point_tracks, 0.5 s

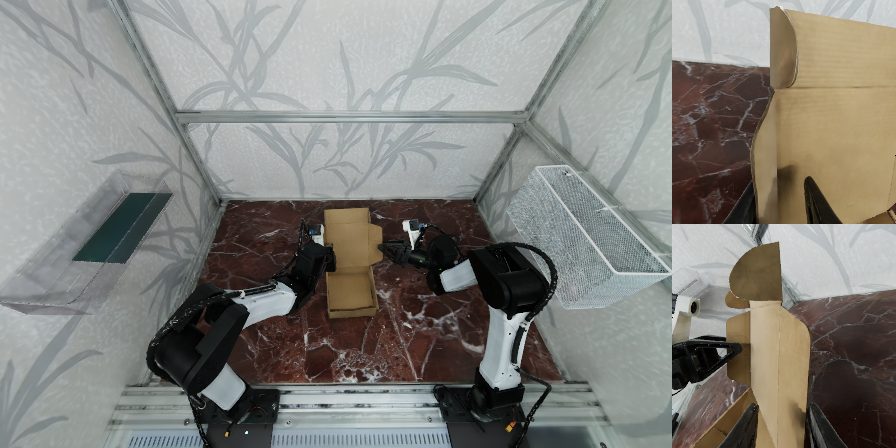R 155 73 825, -91 -29 30, 36 -18 92, 32. L -33 74 803, 24 -42 87, 96 0 -26, 31. Camera 798, 0 -64 -77
0: (419.5, 257.8, 0.789)
1: (381.4, 248.1, 0.802)
2: (384.3, 243.9, 0.849)
10: (314.0, 268.5, 0.699)
11: (333.6, 247.2, 0.797)
12: (318.4, 246.7, 0.810)

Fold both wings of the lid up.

0: (417.6, 259.5, 0.782)
1: (380.4, 247.8, 0.816)
2: (381.9, 246.5, 0.834)
10: (315.6, 268.7, 0.700)
11: (329.5, 248.2, 0.804)
12: (323.6, 248.0, 0.809)
